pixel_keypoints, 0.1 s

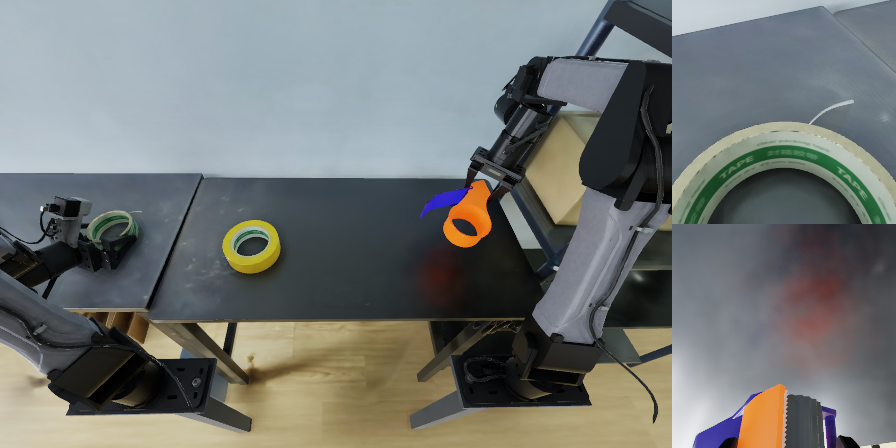R 305 -61 641, -27 74 62, 81 52 -27, 45. L -495 21 654, 30 -40 87, 94 29 -19, 88. Camera 551, 2 -62 -78

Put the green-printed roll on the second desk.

R674385500635455491643462509 L222560496296524496273511489
